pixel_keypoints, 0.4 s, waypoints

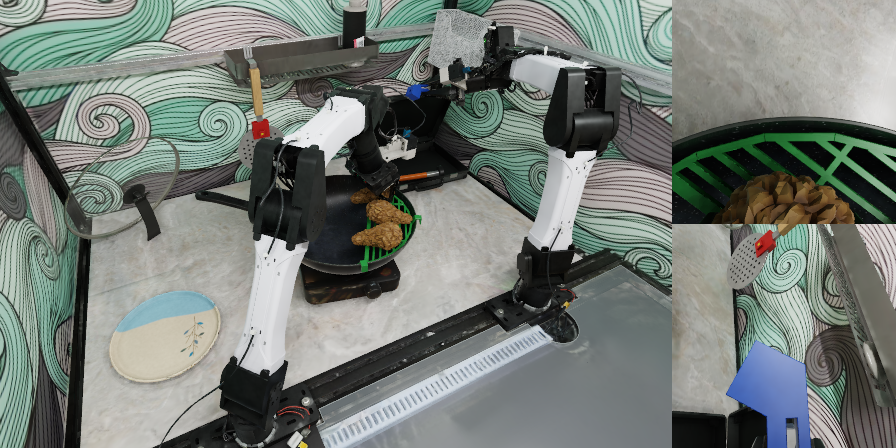R 224 -337 937, -94 7 33, -11 -99 -9, 18. L 100 -73 844, 33 57 75, 53 55 -65, 56. Camera 665, -1 -77 -64

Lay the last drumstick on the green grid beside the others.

R640284500590305499589293501 L533396502560460503542437499
